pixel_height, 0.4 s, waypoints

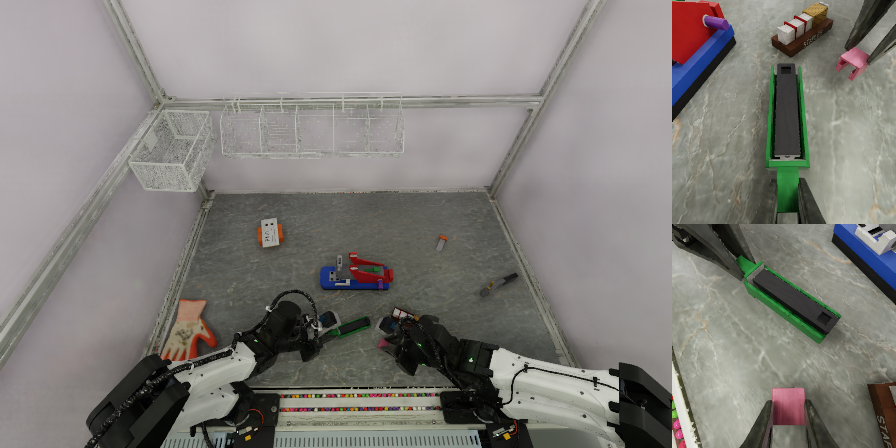R 127 824 256, -63 69 37, 50 -1 87, 23. L -24 834 286, 76 58 29, 34 3 -94, 13. Camera 881, -1 78 63, 100 1 0

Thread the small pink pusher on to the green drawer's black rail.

R387345057500500500477 L330329051496545502487
